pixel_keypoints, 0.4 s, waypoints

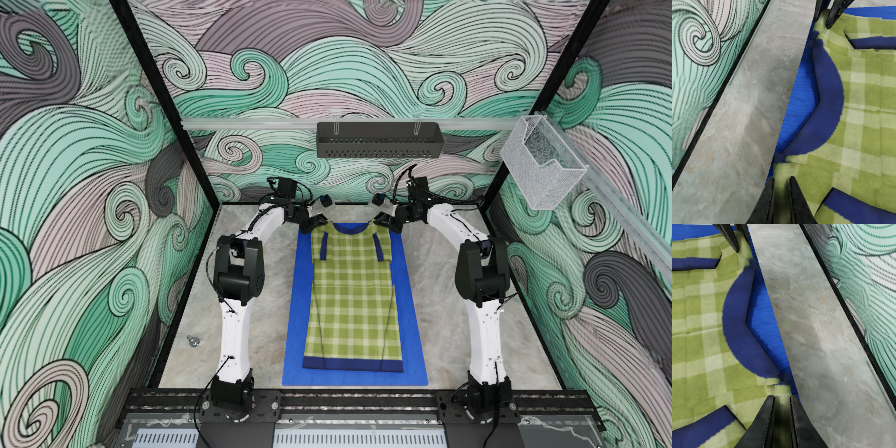R 142 -11 1008, -71 17 69, 27 -83 49, 11. L -41 -10 1011, 71 17 68, 27 83 -49, 11. Camera 899, 0 -65 -76

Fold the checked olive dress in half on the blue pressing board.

R568490511539506512540499507 L462490506490505508488498503
